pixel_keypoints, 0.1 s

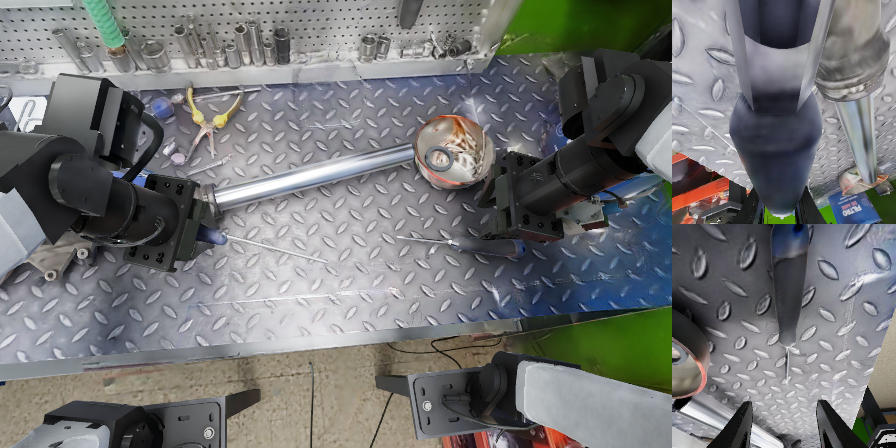R 207 -6 499, -28 34 90, -10 92 -37, 46. L -167 14 475, 30 20 93, 21 -97 14, 21. Camera 552, 5 -37 -93

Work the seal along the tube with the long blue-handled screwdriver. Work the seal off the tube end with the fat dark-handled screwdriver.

R721436500648464498651525502 L306529538373555524372576523
